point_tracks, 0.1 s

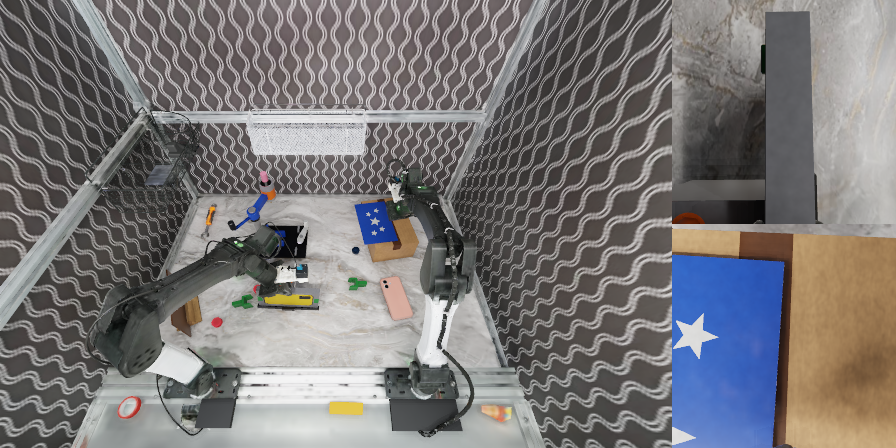R 214 -40 974, -12 15 98, 98 -16 14, 0. L -143 200 802, 46 58 67, 1 75 -66, 18. Camera 883, 1 -62 -79
0: (406.6, 206.1, 0.856)
1: (391.7, 213.6, 0.972)
2: (396.8, 212.8, 0.975)
10: (263.1, 272.1, 0.722)
11: (288.0, 296.1, 0.790)
12: (289.4, 284.6, 0.815)

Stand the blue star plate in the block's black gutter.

10: (260.3, 264.0, 0.721)
11: (287.1, 289.1, 0.783)
12: (290.0, 281.6, 0.798)
